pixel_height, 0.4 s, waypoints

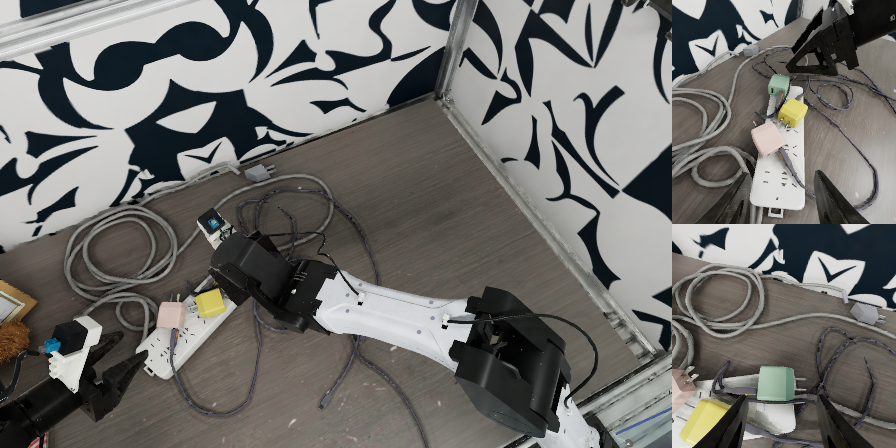R -183 666 299, -55 61 57, 71 -2 70, 56. L -320 650 142, 52 47 71, 83 -6 -56, 54. Camera 776, -1 88 47, 100 1 0

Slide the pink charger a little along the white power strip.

R248265129509486514501 L119349142500500504501
